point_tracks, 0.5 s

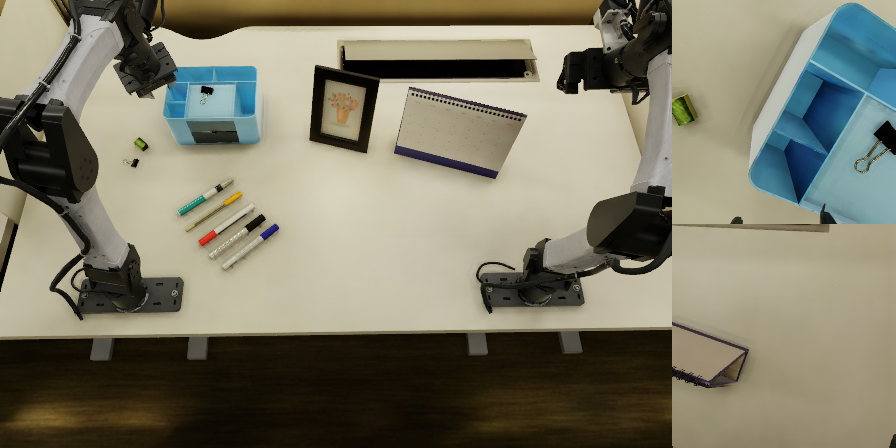R 436 -244 865, -1 -4 100, 100 -4 1, 92. L -355 -271 1009, -3 19 98, 86 -50 13, 32. Camera 972, 1 -42 -91
0: (631.0, 62.5, 0.745)
1: (556.8, 83.5, 0.864)
2: (621.3, 81.3, 0.866)
10: (138.5, 58.5, 0.891)
11: (171.2, 83.2, 1.012)
12: (147.8, 95.3, 1.005)

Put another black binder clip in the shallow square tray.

0: (630.9, 62.6, 0.745)
1: (556.8, 83.5, 0.864)
2: (621.2, 81.2, 0.866)
10: (118.1, 76.7, 0.894)
11: (145.9, 102.1, 1.015)
12: (129.0, 120.3, 1.000)
